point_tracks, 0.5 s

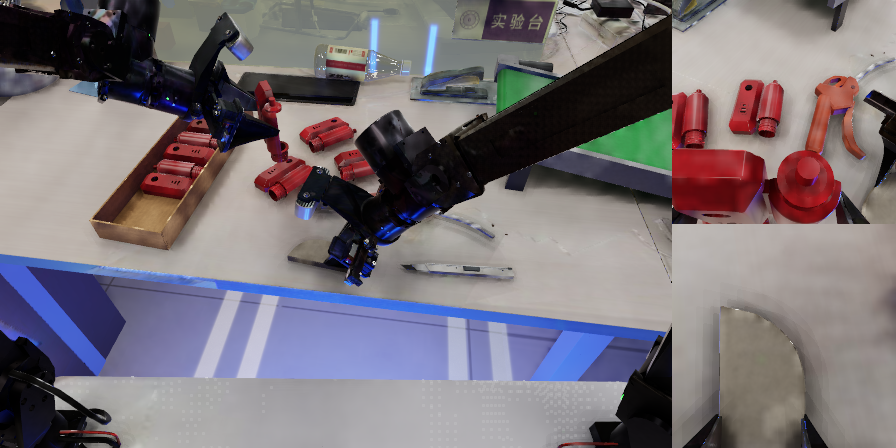R 3 40 616, -53 44 72, 30 -70 64, 39. L -97 -143 592, 80 12 58, 37 67 -64, 67. Camera 491, -2 -69 -73
0: (392.7, 213.6, 0.529)
1: (331.7, 269.4, 0.597)
2: (344.4, 237.7, 0.635)
10: (170.8, 89.1, 0.522)
11: (272.1, 133.9, 0.564)
12: (254.8, 99.8, 0.620)

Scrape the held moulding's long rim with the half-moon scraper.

0: (393.4, 215.1, 0.530)
1: (329.6, 278.6, 0.590)
2: (348.2, 232.2, 0.645)
10: (170.8, 89.1, 0.522)
11: (267.8, 125.5, 0.577)
12: (258.5, 107.1, 0.607)
